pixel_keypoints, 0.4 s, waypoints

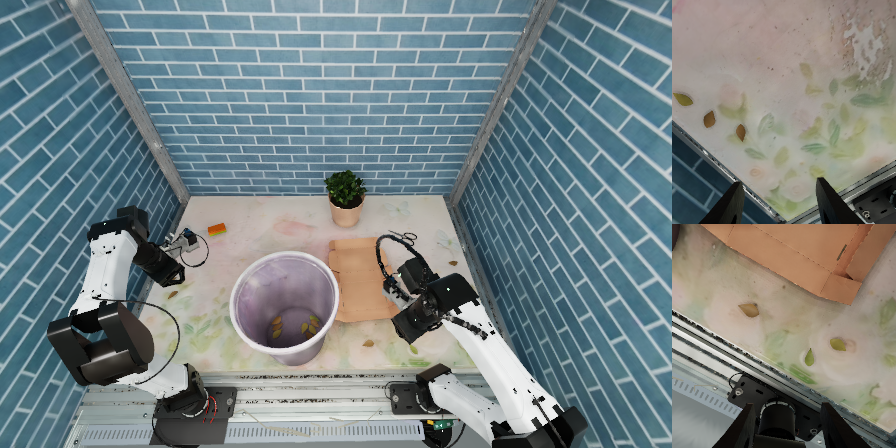R 180 264 726, -12 56 82, 82 -41 40, 46. L -453 144 801, 5 51 86, 80 49 -34, 49. Camera 883, 2 -64 -77

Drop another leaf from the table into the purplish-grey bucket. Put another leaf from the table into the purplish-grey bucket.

R592647594570683576589660574 L312557617339598589326576595
